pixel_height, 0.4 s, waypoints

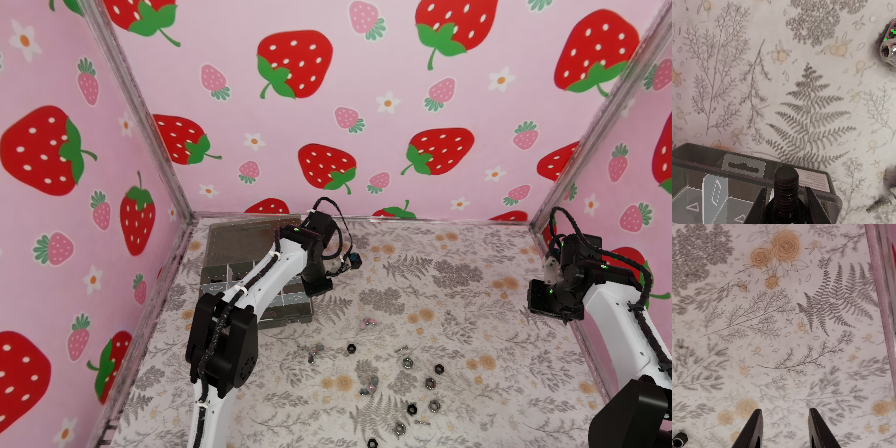R 460 729 398, 9 95 31, 96 0 -28, 31. L -41 789 489, 13 97 18, 30 13 -94, 25. Camera 890, 0 75 67, 100 0 0

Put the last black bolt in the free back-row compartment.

R539307161500500500499 L288251120515515491475
